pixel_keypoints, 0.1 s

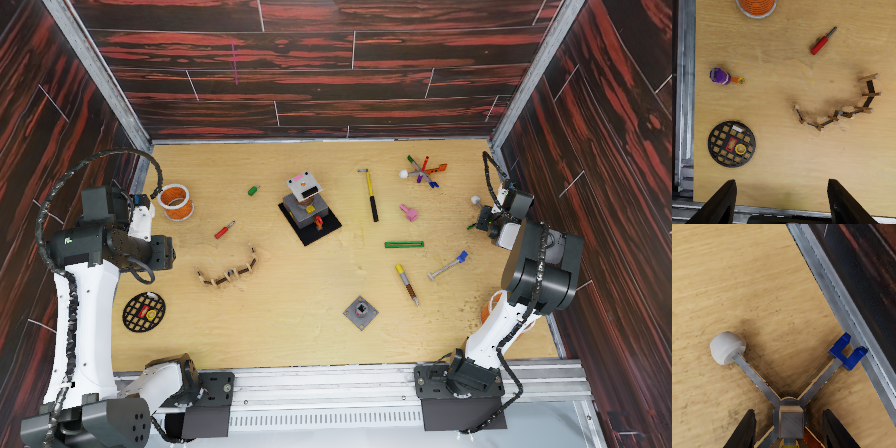R 446 -25 1066, 20 -23 95, 96 26 -14, 43. L -372 68 772, -6 15 99, 99 -8 7, 64. Camera 936, 1 -50 -86

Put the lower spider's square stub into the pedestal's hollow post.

R664500504643481503665490502 L294542500344546500299551500
